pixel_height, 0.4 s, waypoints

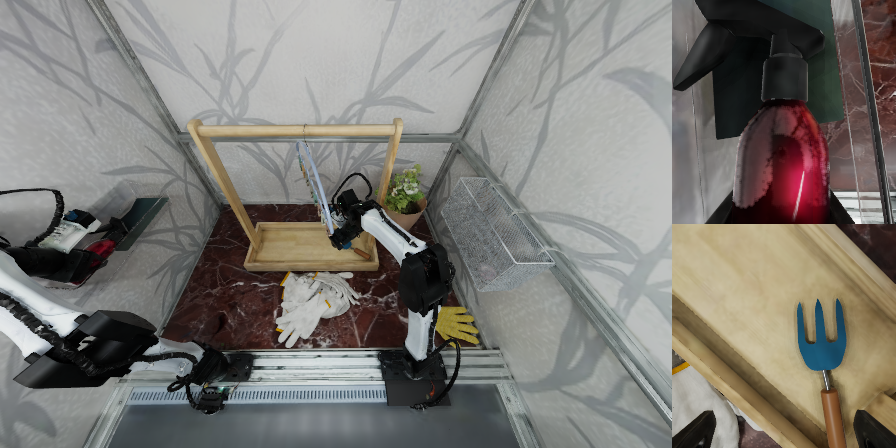R 29 645 455, -25 94 25, 72 1 69, 88. L -610 442 241, -20 85 49, 95 30 -13, 42. Camera 798, 0 77 63, 100 0 0

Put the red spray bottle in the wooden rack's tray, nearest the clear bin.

R343239152499499500501 L086243426526499509458
